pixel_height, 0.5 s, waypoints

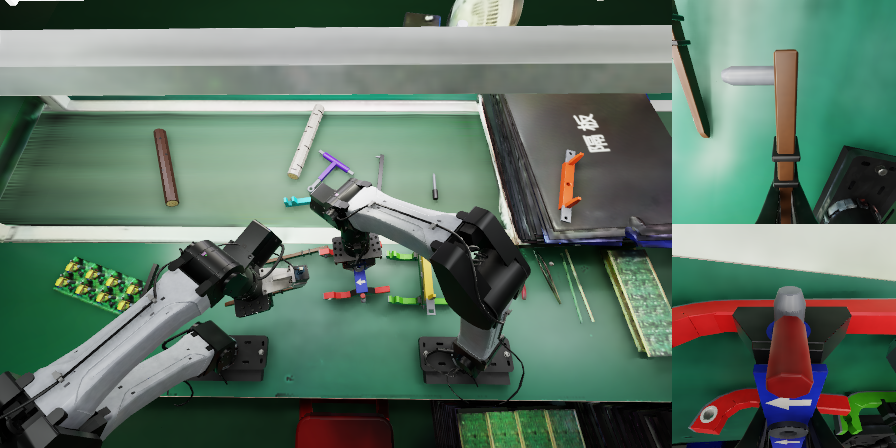R 43 716 187, 9 97 -25, 99 -7 11, 26. L -168 676 115, 8 100 1, 24 -1 -97, 8. Camera 773, -1 92 38, 100 2 0

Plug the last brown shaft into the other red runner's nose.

R355266052500502502474 L289306073503505490492
